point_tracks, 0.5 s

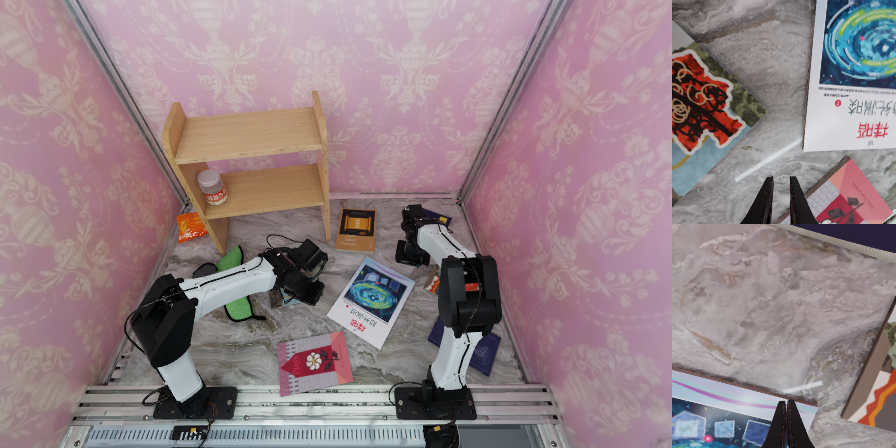R 242 125 963, 8 45 89, 97 18 -18, 0. L -63 217 863, 30 51 81, 86 24 -46, 14. Camera 885, 0 -64 -77
0: (414.9, 248.2, 0.856)
1: (406.1, 261.3, 0.965)
2: (412.2, 262.6, 0.961)
10: (298.7, 283.6, 0.766)
11: (319.7, 299.4, 0.856)
12: (310.1, 295.3, 0.871)

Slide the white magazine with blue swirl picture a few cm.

0: (414.0, 253.6, 0.877)
1: (405.5, 268.7, 0.981)
2: (411.5, 270.0, 0.977)
10: (326.2, 299.8, 0.763)
11: (337.5, 322.8, 0.841)
12: (331.9, 319.6, 0.852)
